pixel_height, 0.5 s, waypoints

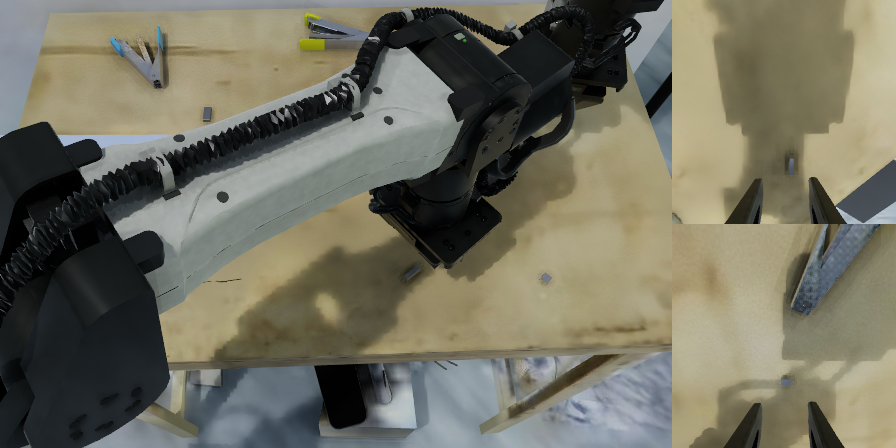R 242 501 411, -1 100 7, 99 2 -15, 32. L 94 499 237, 8 99 5, 65 -1 -76, 32. Camera 555, 1 89 45, 100 -1 0

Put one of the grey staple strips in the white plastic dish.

R543104054500500500499 L423247050498500502501
